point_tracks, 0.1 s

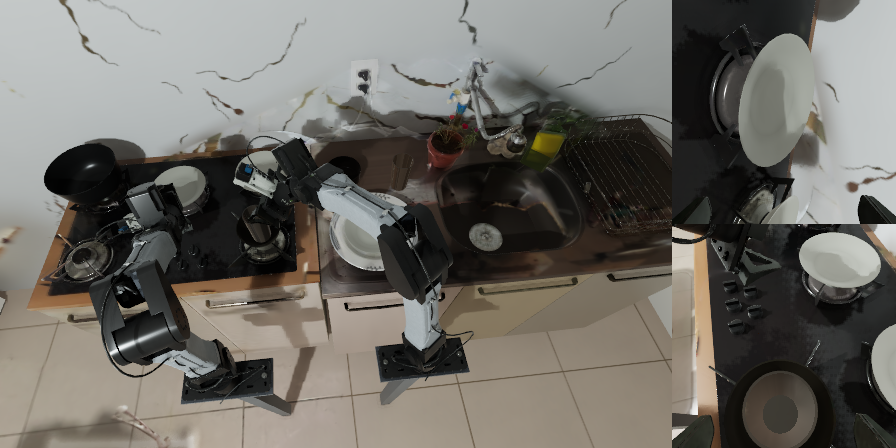R -191 -48 861, -76 22 61, 15 -86 49, 83. L -430 -55 931, -28 -38 88, -22 -87 -44, 84. Camera 902, -3 -53 -85
0: (291.5, 191.0, 0.788)
1: (251.9, 222.5, 0.835)
2: (262.9, 187.4, 0.886)
10: (165.9, 219.9, 0.825)
11: (164.1, 185.2, 0.908)
12: (180.7, 220.5, 0.954)

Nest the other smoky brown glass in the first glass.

0: (291.3, 202.8, 0.826)
1: (254.7, 233.6, 0.875)
2: (265.6, 199.7, 0.929)
10: (165.9, 219.9, 0.825)
11: (164.2, 185.2, 0.908)
12: (180.7, 220.5, 0.954)
